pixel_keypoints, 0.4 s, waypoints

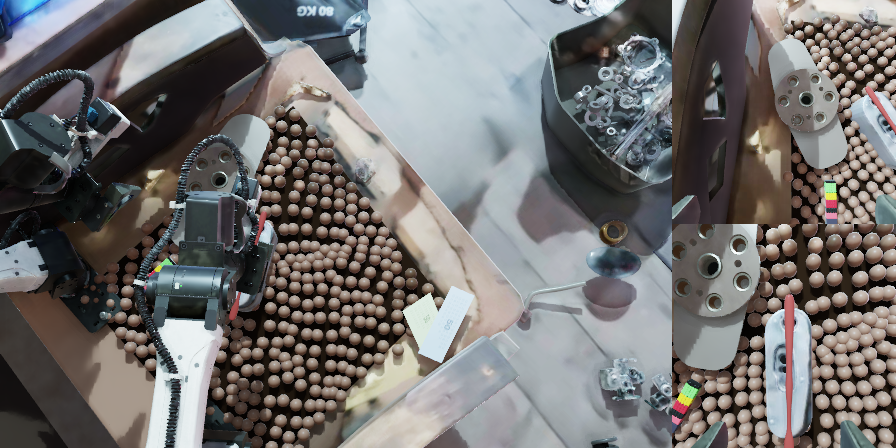R -138 37 956, 7 -15 99, 96 27 -3, 59. L -299 -74 882, 41 -21 89, 69 71 -15, 93. Camera 1123, 0 -21 -98

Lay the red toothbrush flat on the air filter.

done
